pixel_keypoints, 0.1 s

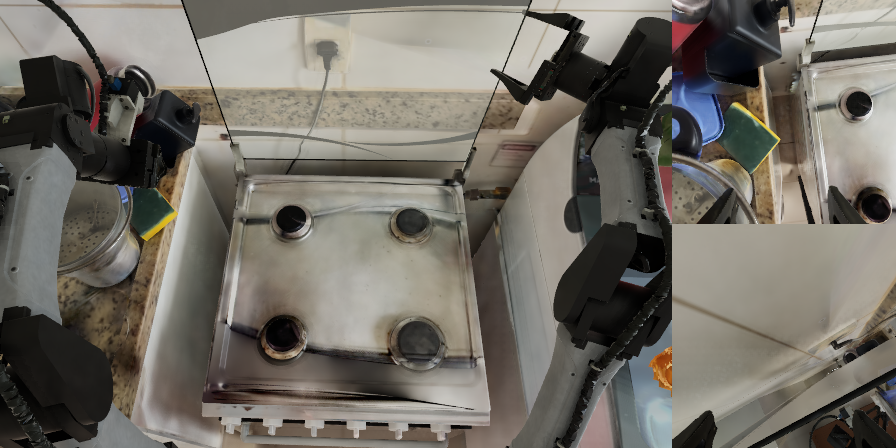R 276 -279 710, -72 -57 39, -34 79 52, 89. L -300 -87 705, 7 -1 100, 99 10 -7, 60. Camera 779, -1 -48 -88

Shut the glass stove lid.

R748284500695182501659281498 L213405416294425432244418430
